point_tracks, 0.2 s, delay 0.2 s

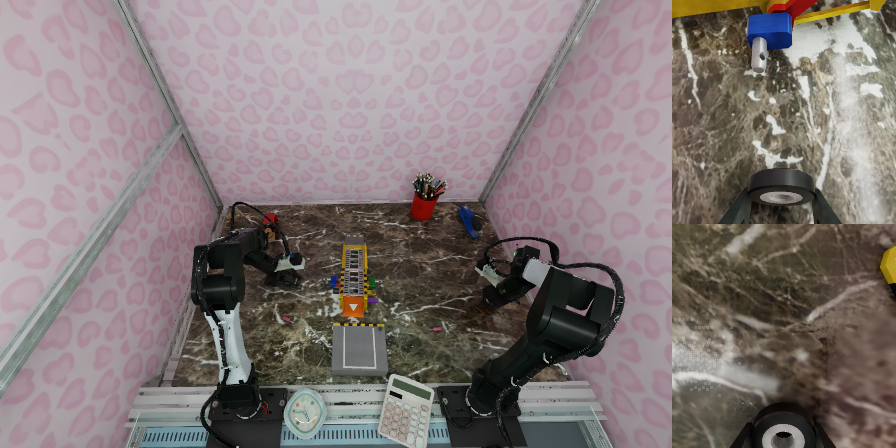R 507 249 911, -2 53 85, 94 -28 20, 39. L -144 192 946, 68 55 49, -7 71 -70, 39. Camera 876, -2 -65 -76
0: (511.1, 287.6, 0.809)
1: (483.3, 303.1, 0.905)
2: (498.1, 297.0, 0.917)
10: (265.6, 263.3, 0.888)
11: (292.2, 287.8, 0.926)
12: (295.3, 273.1, 0.967)

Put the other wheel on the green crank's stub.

0: (511.1, 288.6, 0.809)
1: (484.1, 303.3, 0.905)
2: (495.7, 298.5, 0.915)
10: (274.3, 267.0, 0.923)
11: (307.1, 283.4, 0.935)
12: (308.9, 272.0, 0.969)
